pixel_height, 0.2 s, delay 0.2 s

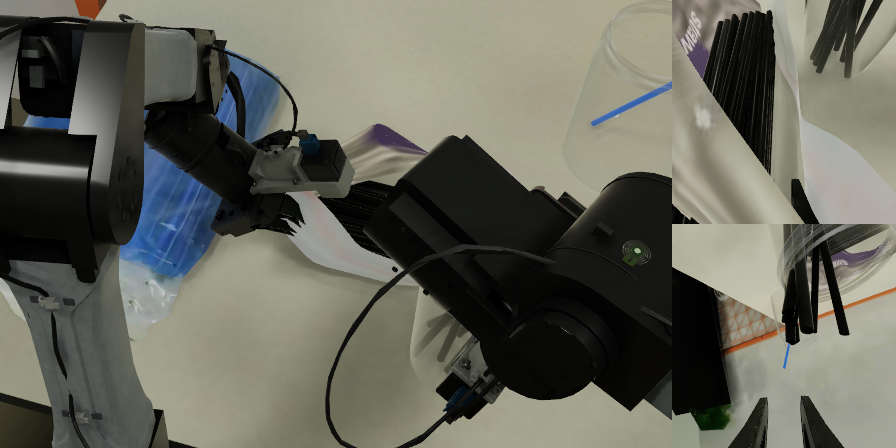R 166 471 304, 38 63 68, -75 -23 63, 25. L -26 688 470, 69 71 -15, -27 6 -96, 13. Camera 752, 0 82 57, 100 0 0

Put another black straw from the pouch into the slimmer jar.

R587187269482514533501 L312227064500500500499
